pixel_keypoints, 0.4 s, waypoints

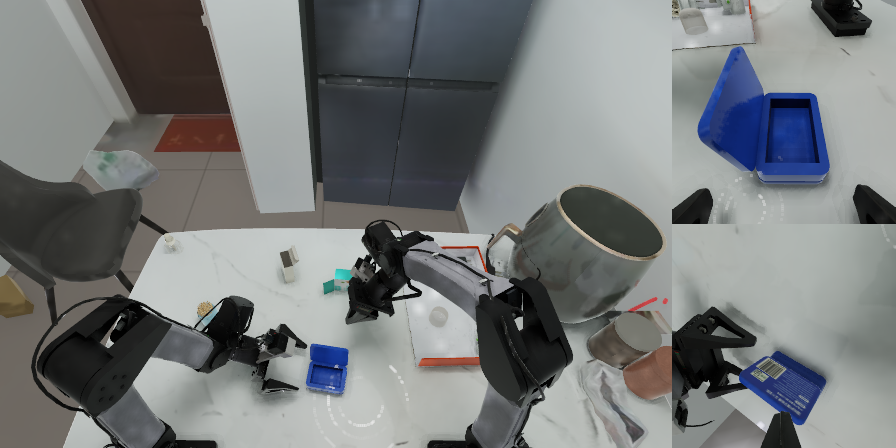R 31 210 782, -54 68 49, 83 37 41, 0. L -87 318 789, 90 37 22, -15 75 -65, 92. Camera 846, -1 -64 -77

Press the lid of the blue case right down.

R547593500510639500518642500 L412687499457750498468675498
